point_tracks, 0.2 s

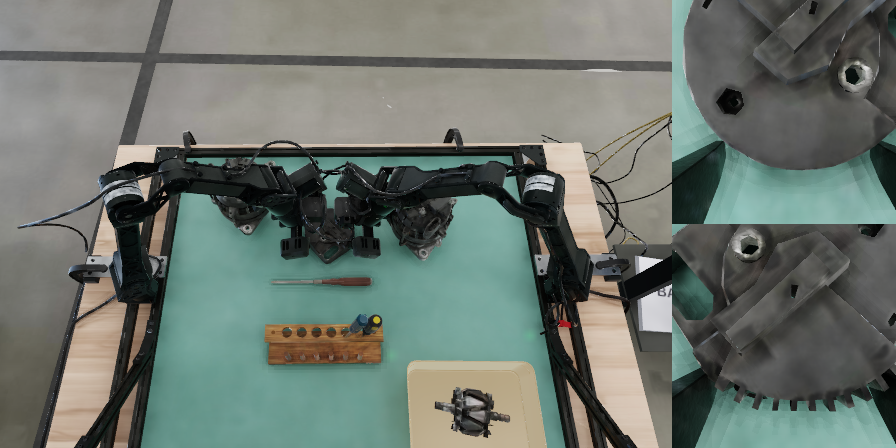R 36 14 1098, -41 39 83, -4 -91 41, 79. L -72 15 1098, 31 39 87, 3 91 -42, 79. Camera 1026, -1 -42 -91
0: (375.3, 208.7, 0.999)
1: (352.4, 249.2, 1.078)
2: (350.1, 211.3, 1.119)
10: (285.6, 209.3, 0.994)
11: (305.9, 249.8, 1.077)
12: (305.7, 211.8, 1.118)

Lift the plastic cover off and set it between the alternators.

0: (375.7, 207.8, 1.000)
1: (352.8, 248.7, 1.078)
2: (350.8, 210.4, 1.120)
10: (285.5, 209.3, 0.994)
11: (305.9, 250.0, 1.077)
12: (305.6, 211.6, 1.119)
